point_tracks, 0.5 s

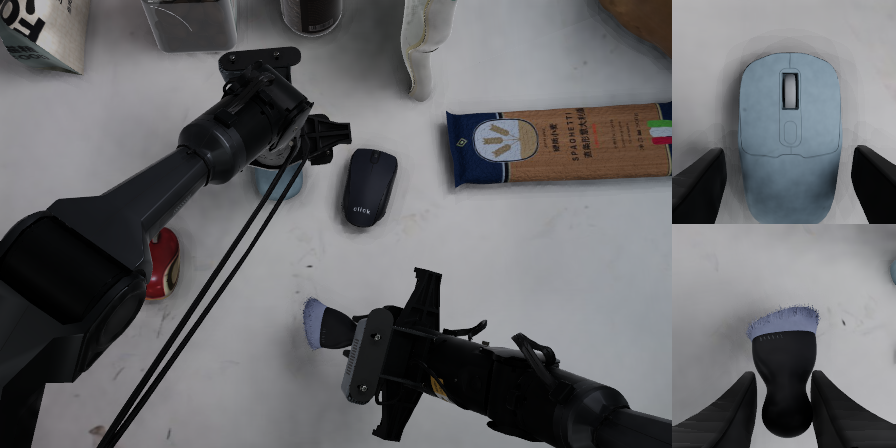R 27 116 915, -57 -10 81, 26 -96 7, 28. L -68 -82 1029, -3 11 99, 99 -9 4, 70. Camera 987, 0 -31 -95
0: (441.9, 365.5, 0.817)
1: (356.3, 362.0, 0.913)
2: (368.5, 315.8, 0.917)
10: (272.0, 129.2, 0.909)
11: (315.9, 148.5, 1.030)
12: (236.7, 155.7, 1.027)

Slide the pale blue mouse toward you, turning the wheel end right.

0: (441.9, 365.6, 0.818)
1: (359.9, 348.6, 0.914)
2: (364.9, 329.3, 0.916)
10: (272.0, 133.6, 0.918)
11: (311.2, 153.4, 1.039)
12: (241.3, 159.7, 1.035)
